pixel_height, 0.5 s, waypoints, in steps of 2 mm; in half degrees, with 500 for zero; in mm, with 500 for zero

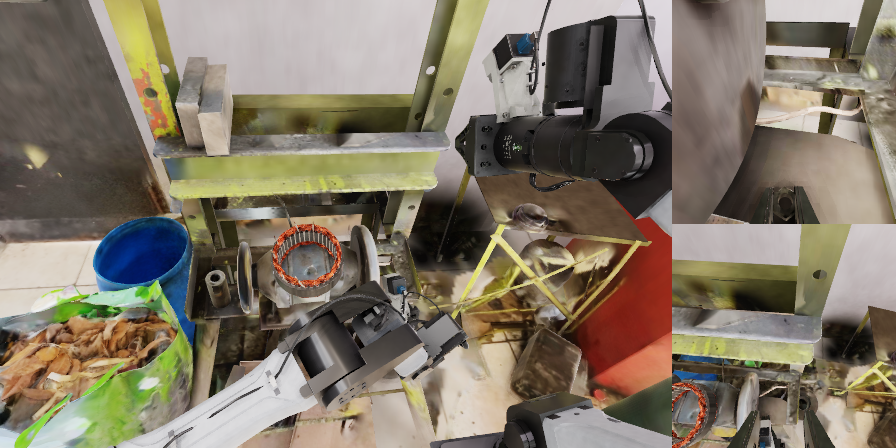R 202 287 408, -17 57 80, 98 0 21, 29. L 142 719 413, -30 34 89, 95 3 30, 14. Camera 1374, 5 75 66, 100 -7 0

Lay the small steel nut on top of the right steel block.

R472142543500500500501 L392305356498504500486
